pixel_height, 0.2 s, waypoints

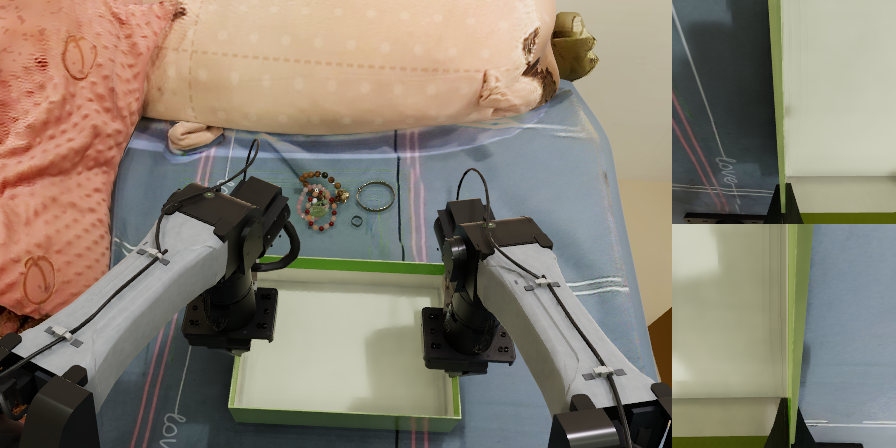R 148 727 228, -3 99 -16, 100 2 -4, 2. L -122 710 250, -3 99 -15, 100 2 -4, 2. Camera 794, 0 86 52, 100 0 0

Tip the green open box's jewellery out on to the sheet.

R458382050492504497498 L242359062492502499498
